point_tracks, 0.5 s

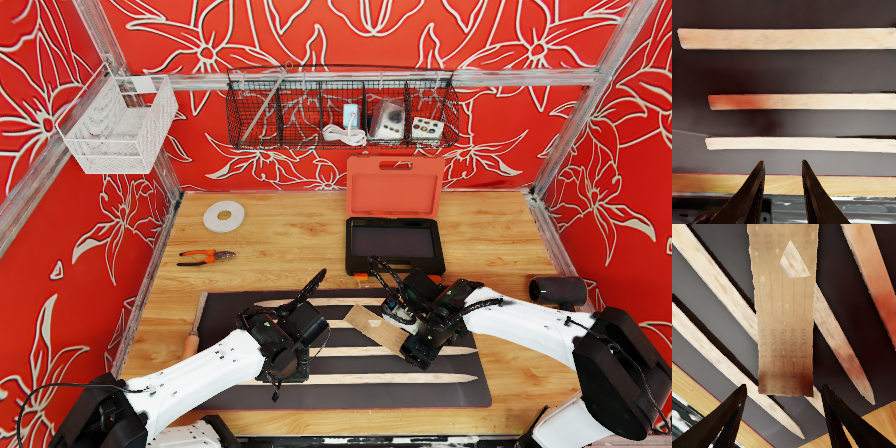R 186 275 846, -10 58 81, 61 -61 51, 72. L -104 309 802, -2 49 87, 100 0 2, 37. Camera 875, -1 -65 -76
0: (435.8, 328.1, 0.749)
1: (408.7, 363.6, 0.822)
2: (429.1, 331.8, 0.869)
10: (280.7, 359.6, 0.698)
11: (300.4, 369.5, 0.803)
12: (273.5, 369.7, 0.802)

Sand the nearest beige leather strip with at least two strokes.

0: (433.3, 329.5, 0.763)
1: (407.4, 364.2, 0.837)
2: (426.8, 333.0, 0.884)
10: (280.6, 359.6, 0.697)
11: (300.4, 369.4, 0.803)
12: (273.5, 369.6, 0.802)
